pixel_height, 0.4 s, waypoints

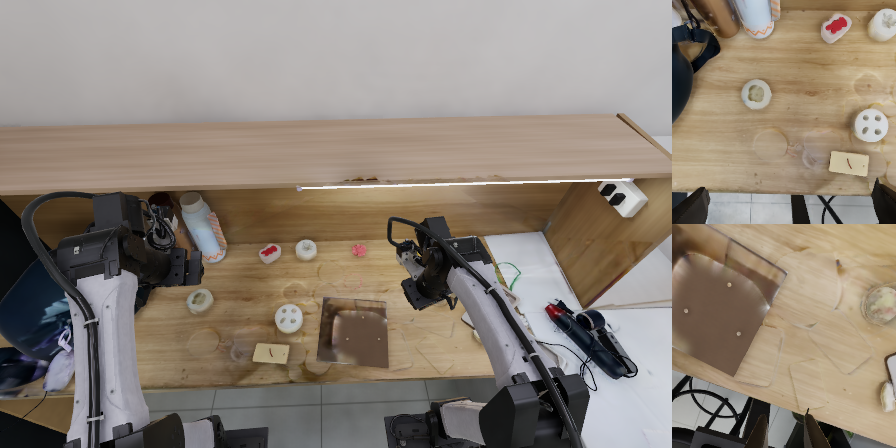R 186 666 390, -8 97 23, 91 -2 41, 19. L -325 537 378, -5 86 50, 100 1 8, 92. Camera 864, 0 72 69, 100 0 0

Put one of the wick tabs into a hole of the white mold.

R383333056477449486499
